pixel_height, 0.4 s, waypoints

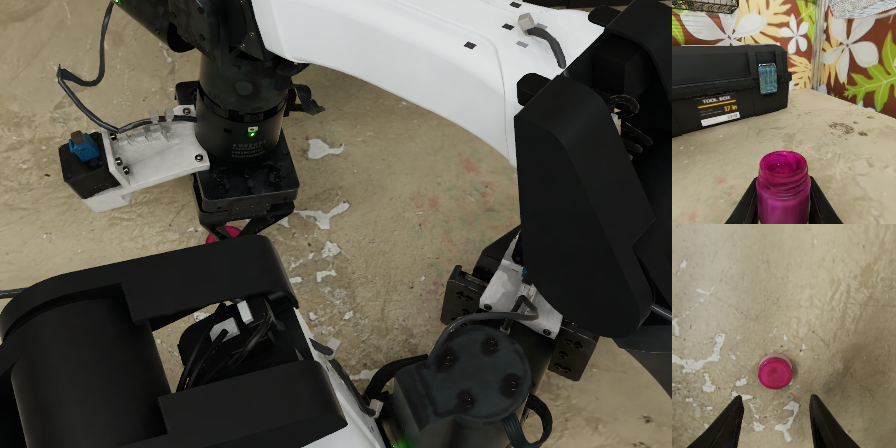R -83 662 437, -17 98 -4, -27 -1 96, 51. L 154 632 399, 45 -2 89, 90 2 -45, 33. Camera 716, 0 84 54, 100 0 0

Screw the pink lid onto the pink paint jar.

R227219044498500499501 L561230085500500501494
